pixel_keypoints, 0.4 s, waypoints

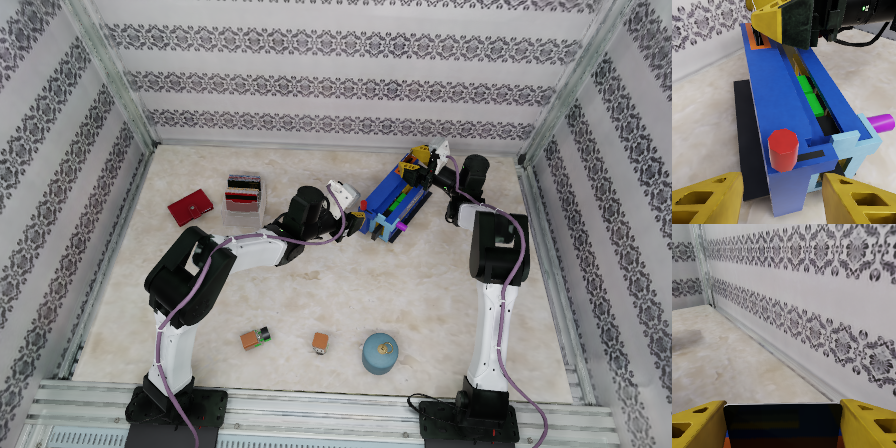R 191 -172 1082, -80 -51 32, 61 -66 44, 53. L 45 -34 1004, 72 -28 63, 62 66 -42, 38. Camera 954, 1 -53 -85

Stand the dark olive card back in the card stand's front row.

R615423473568401476581380474 L473495463521486461504460465
